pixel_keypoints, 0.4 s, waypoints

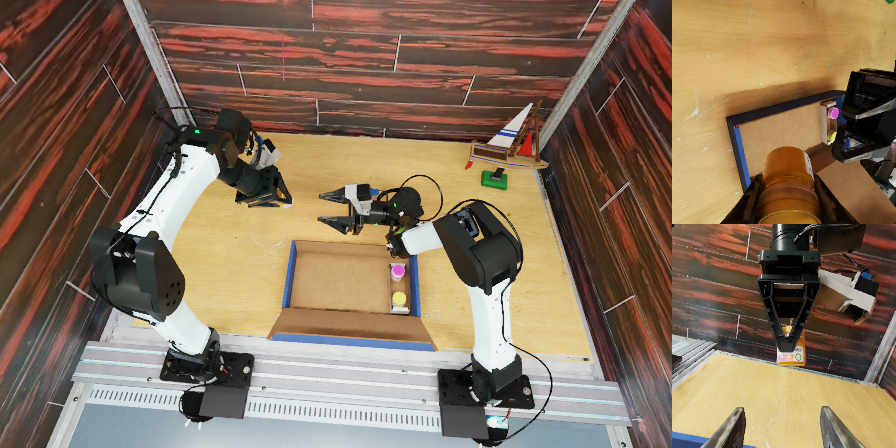R -29 -37 836, -99 -9 -13, 4 -94 35, 52. L -121 -52 819, 56 35 75, 83 -17 -53, 31. Camera 883, 1 -55 -84

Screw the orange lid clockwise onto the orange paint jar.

R530479497479494495481447497 L408424492456456495443461489
